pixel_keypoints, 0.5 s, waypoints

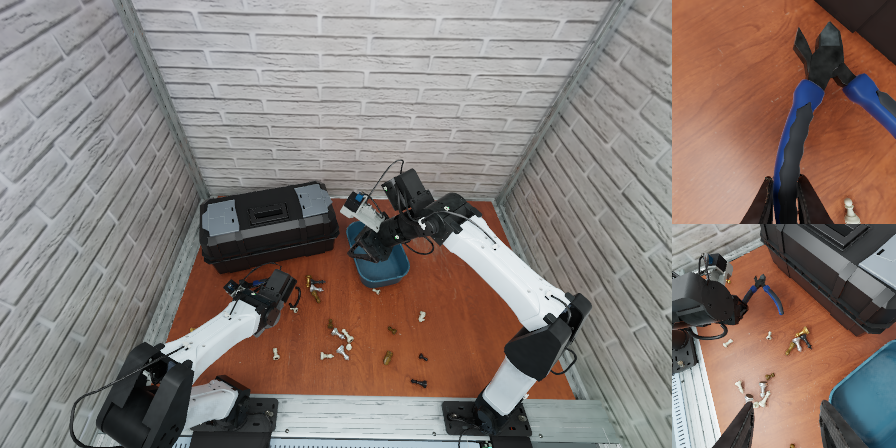R 47 52 709, -67 33 66, 42 -57 71, 46. L -215 243 850, -35 23 91, 59 -70 40, 16. Camera 880, 1 -63 -77

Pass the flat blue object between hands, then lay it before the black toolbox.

R560509503514548500525520506 L429643538426636529421645536
